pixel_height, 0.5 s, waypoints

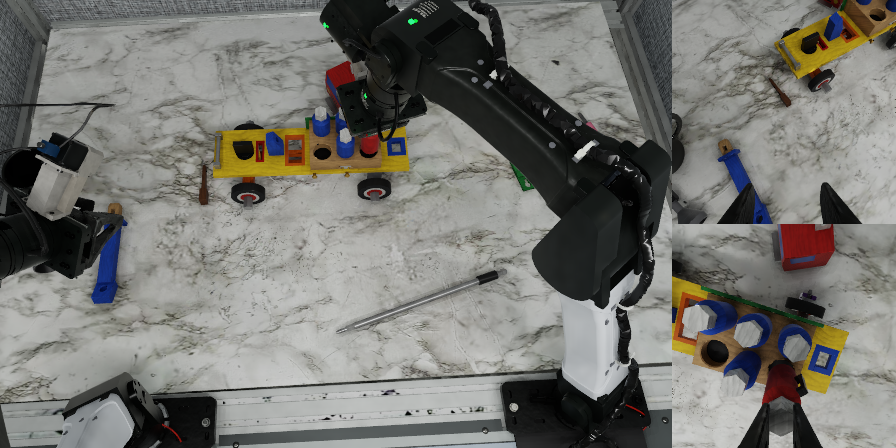R 44 618 411, -9 96 27, 95 0 32, 16. L -298 579 250, 31 75 58, 88 0 -47, 43. Camera 790, -1 93 38, 100 1 0

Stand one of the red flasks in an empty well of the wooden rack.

R371124166499499500484 L101216212500500500501
